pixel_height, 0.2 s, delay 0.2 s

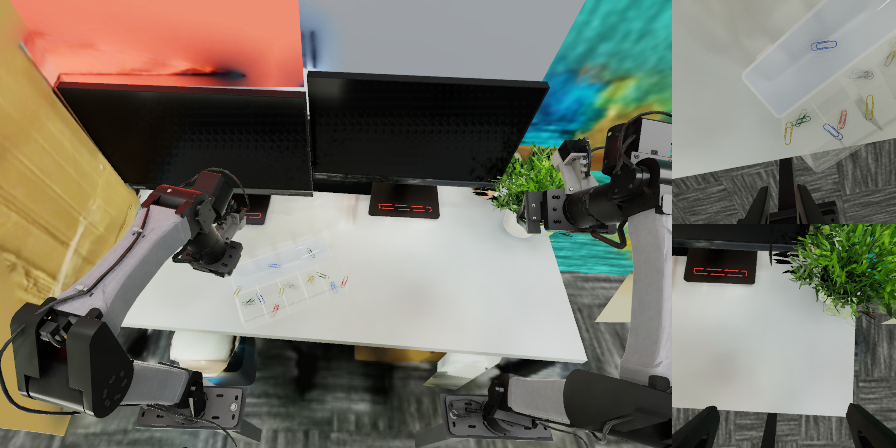R 385 517 373, 1 88 47, 100 -1 -2, 92. L -229 684 352, 3 100 8, 96 0 -29, 20. Camera 838, 1 82 57, 100 -1 0

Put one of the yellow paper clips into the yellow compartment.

L227274136492503503499
